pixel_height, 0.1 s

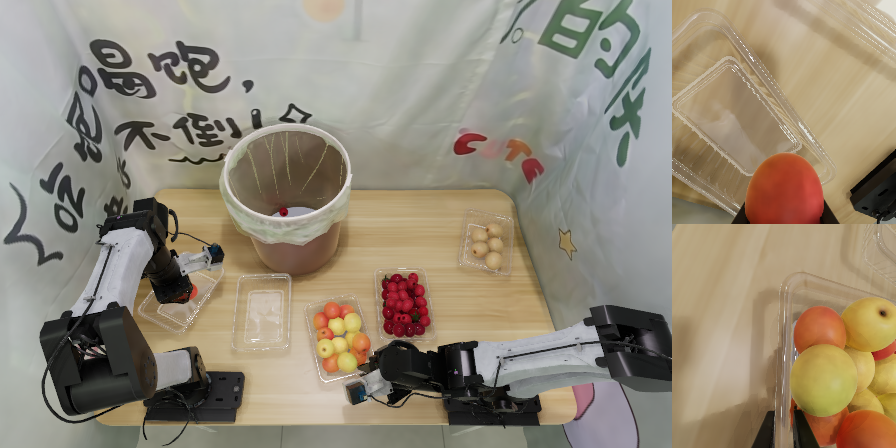R 69 861 190, -62 76 20, -25 -44 86, 13. L -328 796 335, 1 100 -4, 51 -4 -86, 33. Camera 898, 1 84 54, 100 -1 0

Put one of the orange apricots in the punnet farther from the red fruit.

R365371035500500498497 L174287107503503501495
